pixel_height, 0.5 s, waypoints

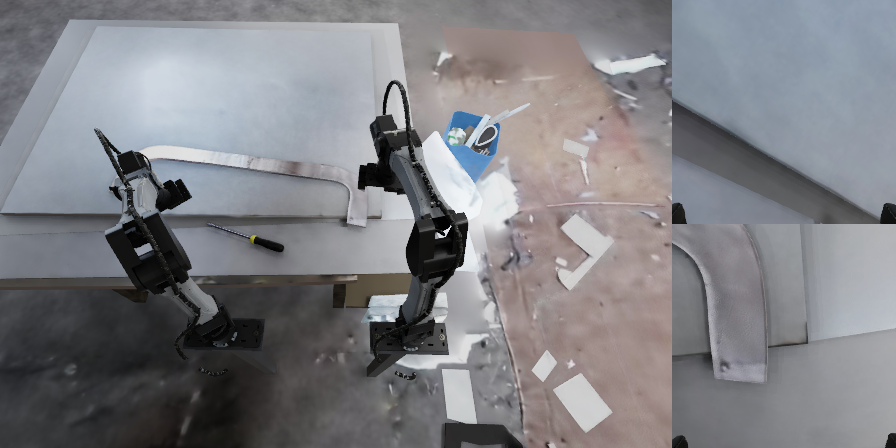R 144 817 546, 0 99 17, 100 1 -9, 93. L -459 891 536, -8 92 37, 83 -14 54, 93. Camera 989, 2 88 47, 100 -2 0

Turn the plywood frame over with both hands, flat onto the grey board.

R364193105481505500500 L117180096544562522501
